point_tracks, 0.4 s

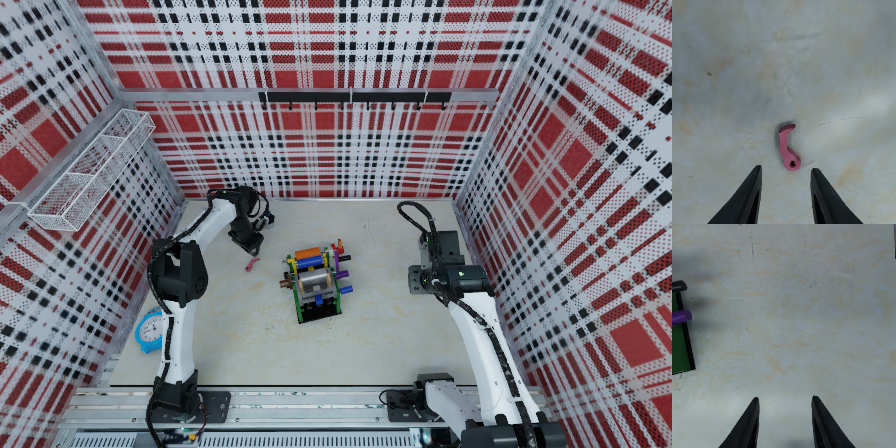R 223 146 761, -1 18 98, 100 -1 1, 38. L -286 88 989, 2 62 79, 79 47 -39, 35. Camera 879, 0 -65 -76
0: (437.1, 280.3, 0.643)
1: (410.1, 279.7, 0.761)
2: (432.0, 279.4, 0.762)
10: (242.4, 228.4, 0.895)
11: (257.7, 253.9, 0.979)
12: (246.8, 245.6, 1.000)

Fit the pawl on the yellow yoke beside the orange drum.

0: (437.0, 280.3, 0.643)
1: (409.9, 279.8, 0.761)
2: (432.2, 279.5, 0.762)
10: (241.3, 229.0, 0.895)
11: (256.2, 254.8, 0.977)
12: (245.3, 247.0, 0.998)
